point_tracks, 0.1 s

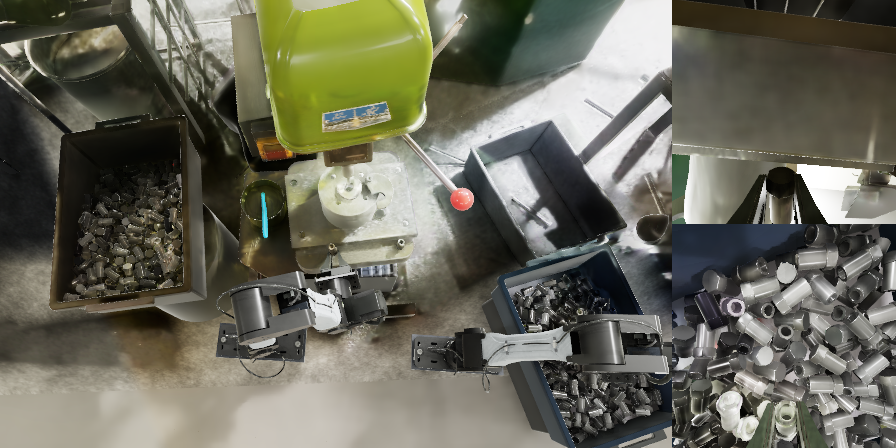R 677 347 1203, 29 34 89, -7 94 -34, 16. L -5 78 1188, -11 -75 66, -98 20 6, 20. Camera 1183, -3 -32 -95
0: (618.8, 358.8, 1.096)
1: (607.0, 355.7, 1.209)
2: (608.7, 370.9, 1.197)
10: (339.6, 297.0, 1.109)
11: (326.1, 257.3, 1.189)
12: (342.1, 254.1, 1.187)

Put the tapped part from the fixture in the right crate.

0: (610.4, 360.0, 1.110)
1: (597.5, 357.0, 1.224)
2: (599.1, 369.5, 1.214)
10: (338.3, 296.9, 1.113)
11: (325.2, 257.1, 1.192)
12: (339.1, 254.3, 1.190)
